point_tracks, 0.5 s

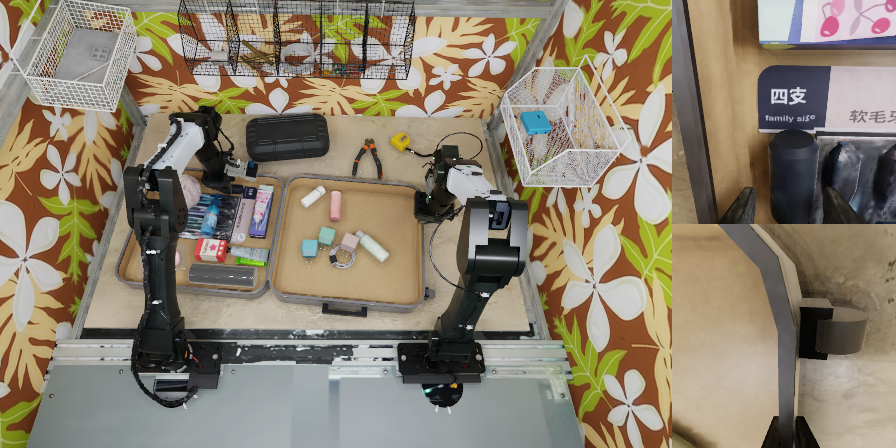R 234 -12 1041, -17 41 90, 98 16 11, 9. L -306 -111 1095, 15 48 86, -8 88 -47, 42. Camera 958, 2 -47 -88
0: (440.1, 199.2, 0.933)
1: (416.9, 218.9, 1.039)
2: (427.1, 220.6, 1.042)
10: (211.0, 158.8, 0.992)
11: (226.8, 194.2, 1.081)
12: (231.5, 176.2, 1.110)

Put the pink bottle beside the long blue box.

0: (440.1, 199.2, 0.933)
1: (417.6, 219.0, 1.039)
2: (426.3, 220.4, 1.042)
10: (214.0, 146.3, 0.935)
11: (230.8, 184.0, 1.026)
12: (232.5, 165.1, 1.055)
